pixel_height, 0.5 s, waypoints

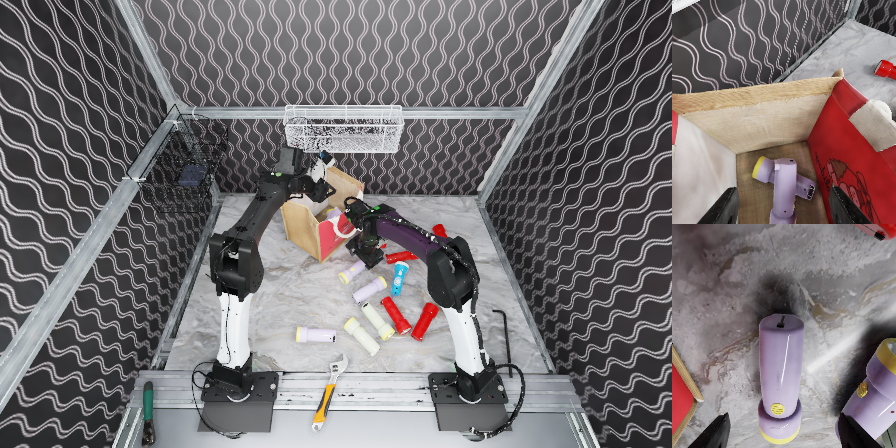R 84 812 495, -12 99 4, 65 11 -75, 69. L -30 641 676, 63 58 52, 64 -1 -77, 59. Camera 891, 0 78 63, 100 0 0

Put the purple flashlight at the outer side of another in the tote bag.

R358265038500502500501 L327187251500500500501
